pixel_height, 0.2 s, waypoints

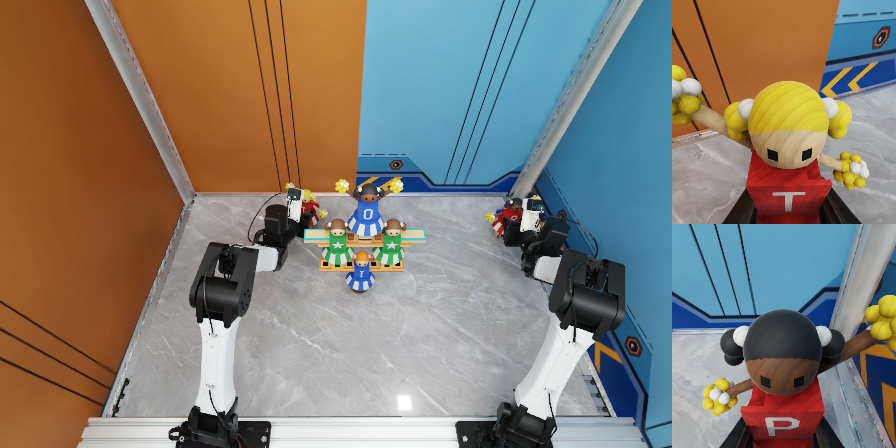R 538 795 680, 0 31 95, 100 2 0, 40. L -98 792 717, 35 29 89, 93 -1 -36, 40. Camera 883, 0 77 64, 100 0 0

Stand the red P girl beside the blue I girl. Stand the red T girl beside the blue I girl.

R516217142507503497460 L294209144508491498460
